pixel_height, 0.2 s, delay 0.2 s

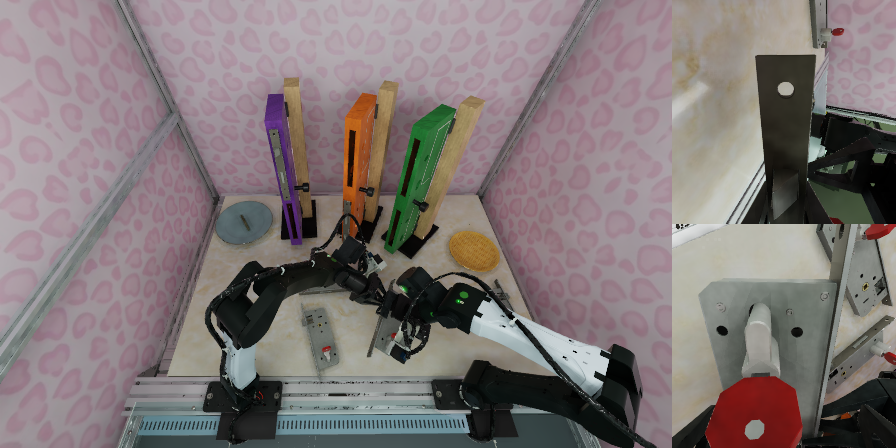R 153 750 271, -40 90 17, -83 -43 35, 93. L 142 764 328, 81 48 -34, 46 -88 -16, 20. Camera 883, 0 78 63, 100 0 0

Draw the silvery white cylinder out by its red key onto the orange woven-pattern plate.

R410324172495503493497 L387300137500502494480
